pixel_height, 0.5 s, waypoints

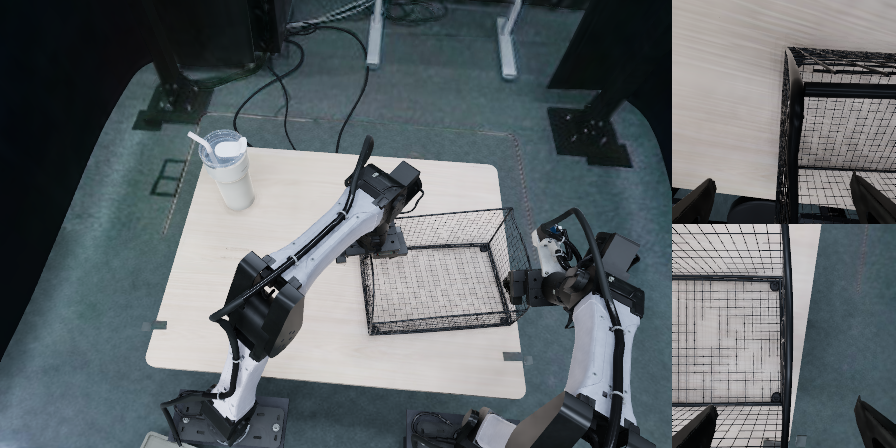R 394 767 297, -3 88 47, 100 -1 7, 92. L 72 769 349, 1 100 0, 99 -1 14, 90. Camera 910, 1 87 49, 100 -1 0

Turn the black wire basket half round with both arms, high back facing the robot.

R530282141501499502500 L366257142502505503501
